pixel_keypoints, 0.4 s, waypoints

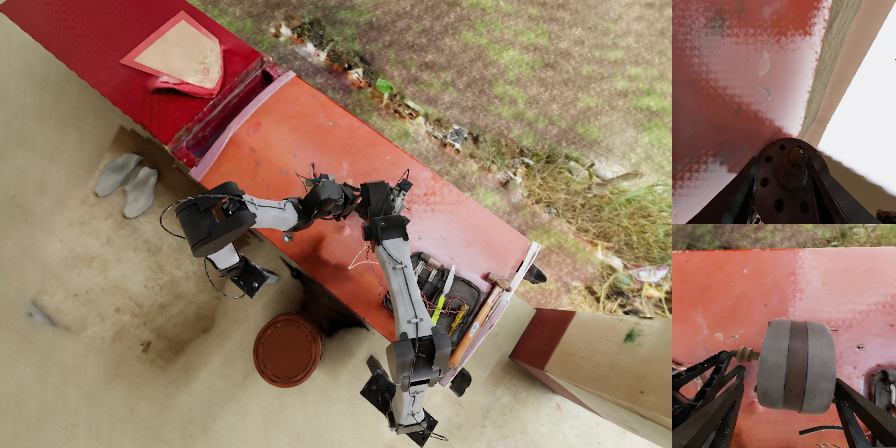R 137 -35 820, 24 -21 95, 80 59 -7, 92. L 70 -81 885, 75 -24 62, 36 -64 -68, 50. Camera 894, 0 -24 -97

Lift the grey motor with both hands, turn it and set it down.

R554504419539464424574506431 L476473398517440366512465386
